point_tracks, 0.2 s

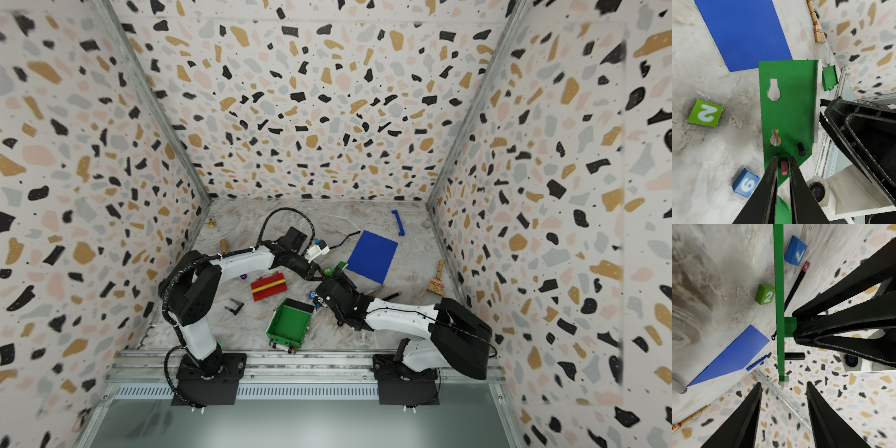R 19 177 833, -3 -40 91, -59 -73 -34, 46. L -45 194 846, 74 52 43, 46 7 -88, 13. Camera 872, 4 -64 -76
0: (343.4, 297.1, 0.723)
1: (346.7, 279.8, 0.844)
2: (336.0, 267.6, 0.821)
10: (296.4, 263.1, 0.795)
11: (325.5, 279.2, 0.831)
12: (321.6, 276.7, 0.861)

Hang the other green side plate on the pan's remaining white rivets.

0: (342.6, 295.8, 0.733)
1: (344.8, 279.1, 0.855)
2: (334.1, 267.1, 0.831)
10: (296.3, 263.2, 0.795)
11: (324.6, 278.7, 0.837)
12: (322.3, 277.2, 0.855)
